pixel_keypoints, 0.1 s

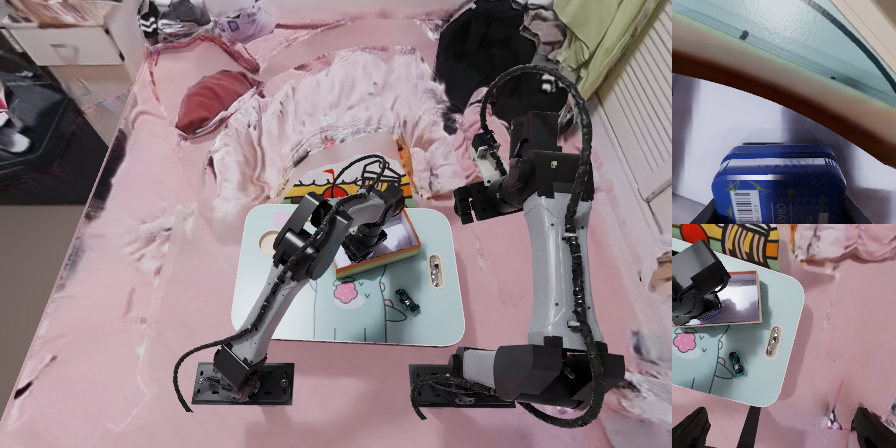R 276 -39 737, -3 10 100, 97 -24 5, 93. L 66 74 1073, -12 48 87, 76 -52 39, 65. Camera 995, -2 -49 -87

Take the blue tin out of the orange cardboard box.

R659449543606482533657449538 L537491441540511447518535452
